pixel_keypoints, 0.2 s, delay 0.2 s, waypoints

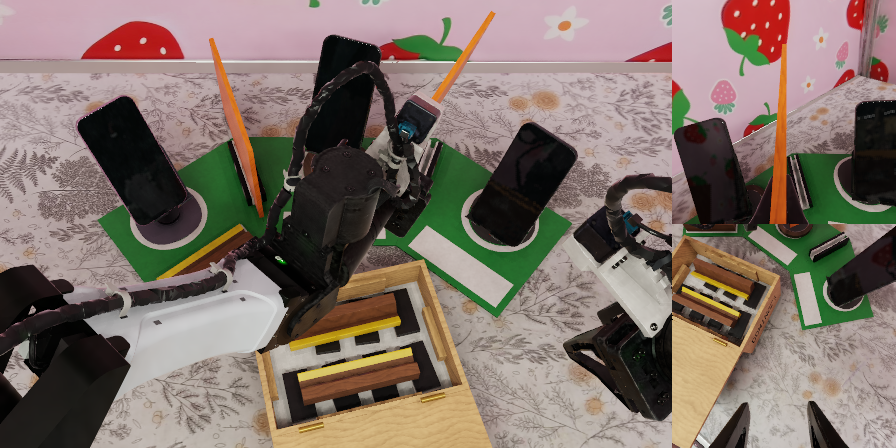R 220 94 581, -36 7 93, 78 -53 34, 44. L 74 -85 725, 46 -63 62, 83 55 -6, 6. Camera 759, 0 -53 -85

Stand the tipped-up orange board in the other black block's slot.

R872688501732702499785631502 L538479535584388542567378544
